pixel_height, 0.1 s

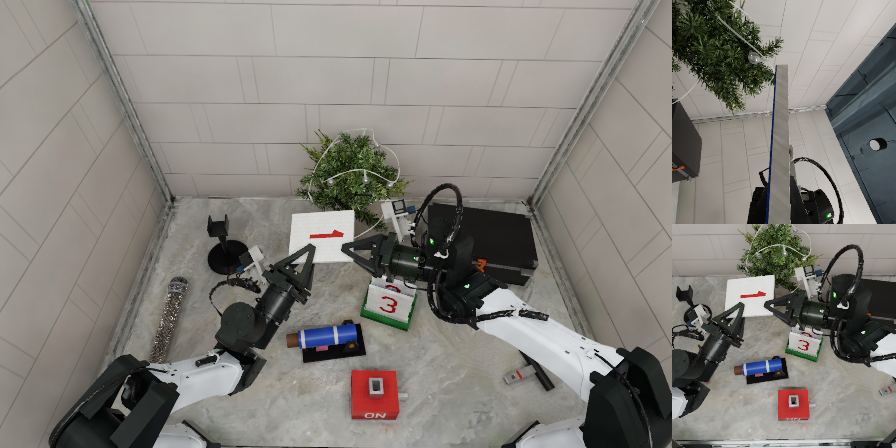R 31 598 443, -93 13 34, -22 -94 -25, 9. L -43 615 449, 51 -33 79, -22 -94 -25, 10. Camera 922, 1 76 65, 100 -1 0

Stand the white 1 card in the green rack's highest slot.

R349250323500500500491 L310253306500500501521
